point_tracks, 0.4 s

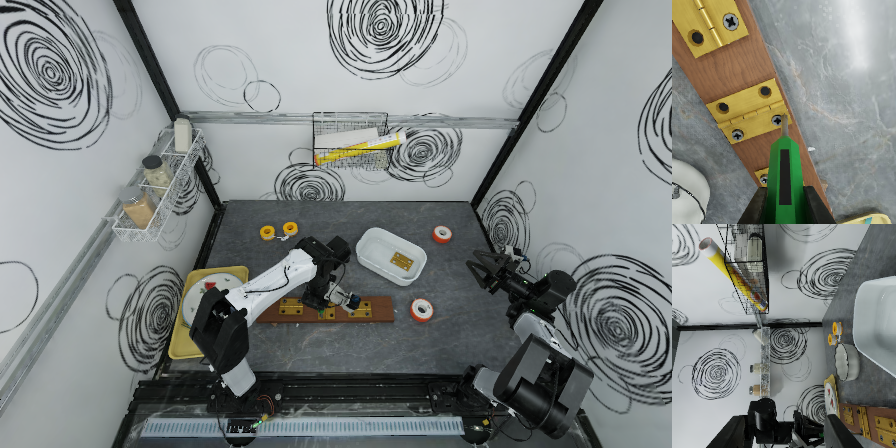R 388 98 774, -71 -55 44, -3 65 76, 49. L -45 228 801, -1 66 75, -33 71 -62, 21. Camera 900, 2 -64 -77
0: (517.4, 287.0, 0.721)
1: (479.8, 252.0, 0.748)
2: (469.6, 265.7, 0.800)
10: (319.0, 282.0, 0.711)
11: (317.7, 309.1, 0.789)
12: (322.9, 296.6, 0.814)

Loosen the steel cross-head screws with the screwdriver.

0: (517.3, 287.1, 0.721)
1: (479.8, 252.0, 0.748)
2: (469.5, 265.8, 0.800)
10: (315.4, 280.6, 0.701)
11: (316.9, 303.0, 0.789)
12: (319.5, 296.7, 0.801)
